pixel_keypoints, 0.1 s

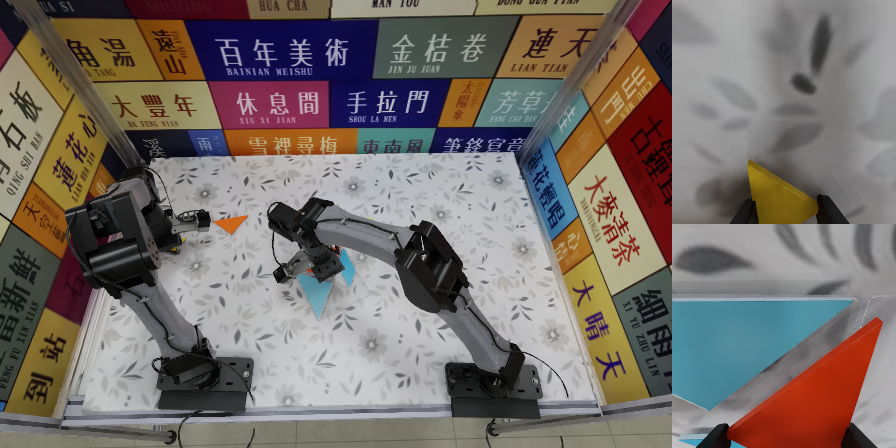R -29 101 957, 10 41 91, -48 -78 41, 66. L -418 56 999, -1 50 87, 37 81 -46, 34. Camera 906, 1 -51 -86

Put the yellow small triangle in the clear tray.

R479539505495585503480547502 L321498501341544502339522499
